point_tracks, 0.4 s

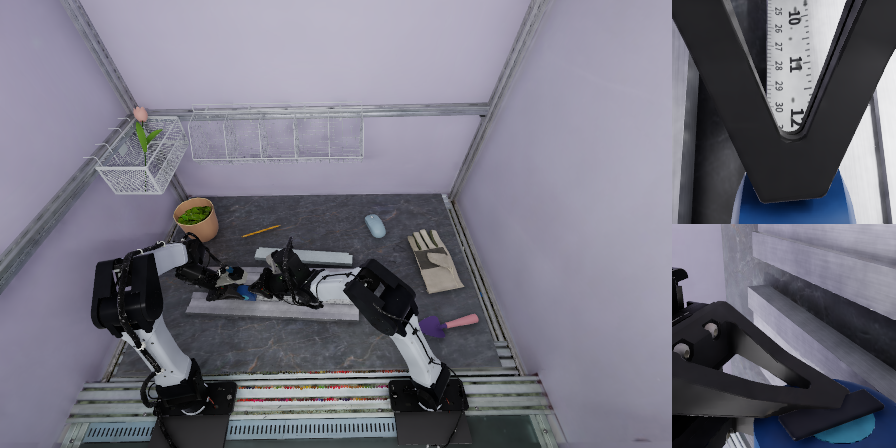R -258 197 866, -91 22 36, 42 58 70, 0. L -295 216 891, 71 48 52, -6 77 -63, 28. Camera 877, 0 -63 -77
0: (284.5, 282.7, 0.823)
1: (249.4, 287.2, 0.859)
2: (253.5, 289.9, 0.873)
10: (206.0, 278.2, 0.829)
11: (240.0, 299.9, 0.876)
12: (244.1, 285.8, 0.907)

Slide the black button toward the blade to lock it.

0: (288.9, 285.9, 0.834)
1: (255.2, 291.5, 0.875)
2: (259.4, 294.2, 0.888)
10: (206.0, 278.2, 0.829)
11: (241.2, 295.7, 0.885)
12: (242.9, 289.8, 0.898)
